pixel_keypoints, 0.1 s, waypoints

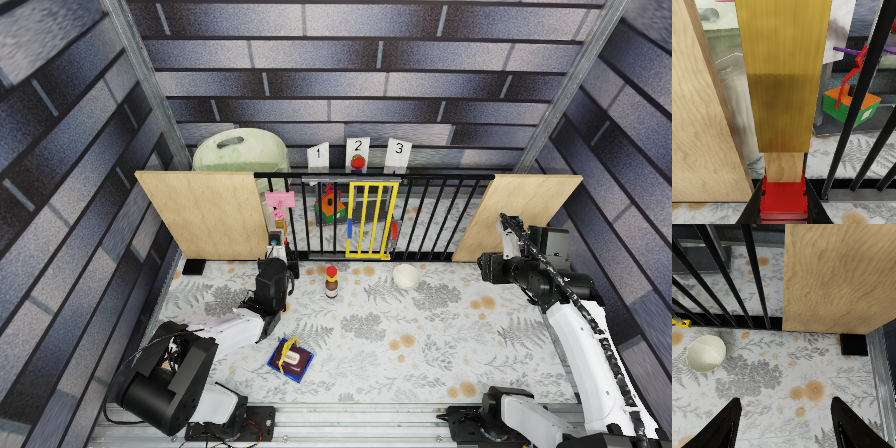R 383 90 785, -2 -8 100, 100 -4 2, 67. L -145 61 882, -2 -63 77, 100 1 3, 23. Camera 886, 1 -64 -77

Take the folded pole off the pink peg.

R687572500637557500676554500 L441591485450538485442538486
